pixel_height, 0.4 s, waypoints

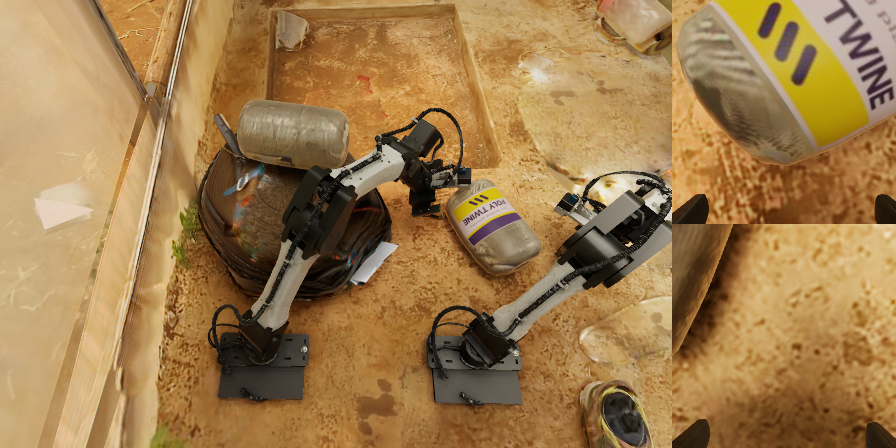R 548 908 444, -27 93 26, 71 2 70, 93. L 239 873 545, 62 78 -4, -15 7 -99, 94. Camera 957, -2 88 48, 100 2 0

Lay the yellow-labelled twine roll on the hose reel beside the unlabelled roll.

R553262035499494519501 L441208036497494495501
